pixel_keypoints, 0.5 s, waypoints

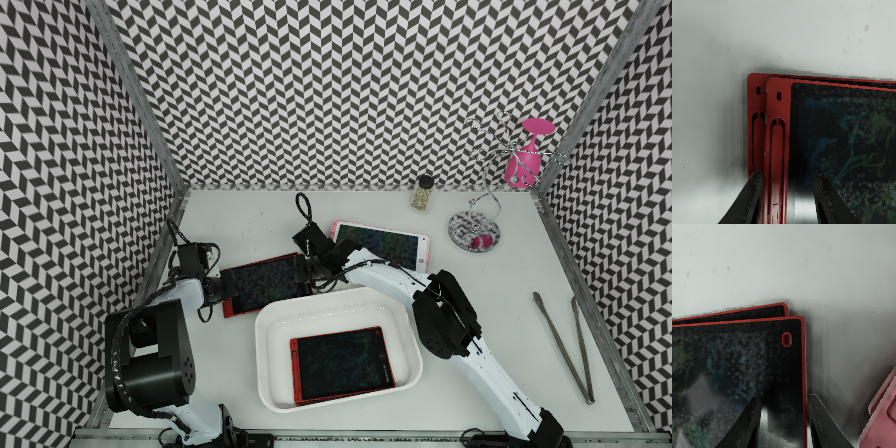R -87 128 1009, -40 22 89, 91 2 41, 33. L -278 166 967, 9 16 98, 93 -38 -2, 34. Camera 882, 0 -63 -77

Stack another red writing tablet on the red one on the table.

R475572499447579494463578494 L378599513407592509391601512
